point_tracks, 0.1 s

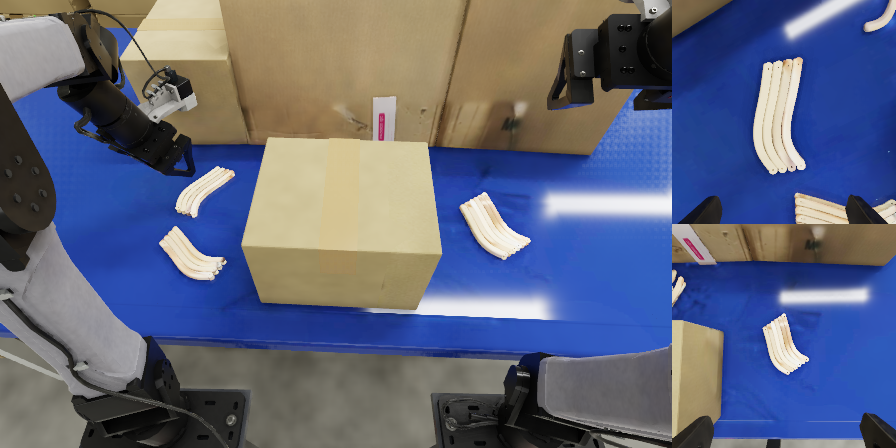R 286 -136 400, 2 12 99, 100 3 -3, 92. L -279 -105 628, 18 34 92, 87 38 -32, 77. Camera 556, -1 -59 -80
0: (708.9, 25.5, 0.281)
1: (548.0, 97.0, 0.402)
2: (653.4, 99.0, 0.399)
10: (120.4, 119.0, 0.517)
11: (192.6, 171.5, 0.613)
12: (151.1, 152.7, 0.643)

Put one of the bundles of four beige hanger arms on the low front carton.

10: (133.0, 134.6, 0.556)
11: (198.3, 184.4, 0.648)
12: (164.1, 161.3, 0.684)
